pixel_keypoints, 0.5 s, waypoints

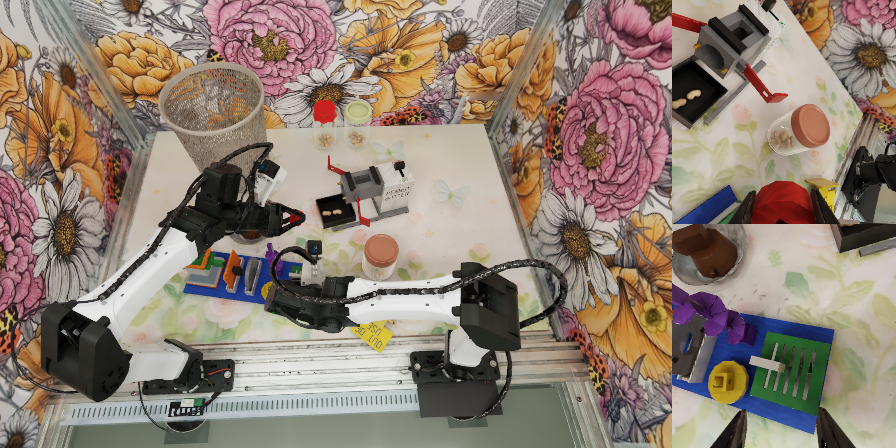R -69 136 867, -24 -15 96, 97 4 24, 44. L -88 -15 825, 81 0 59, 58 22 -79, 34. Camera 937, 0 -51 -86

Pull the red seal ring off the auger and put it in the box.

R446637542446587541470593519 L405486493464490498453483492
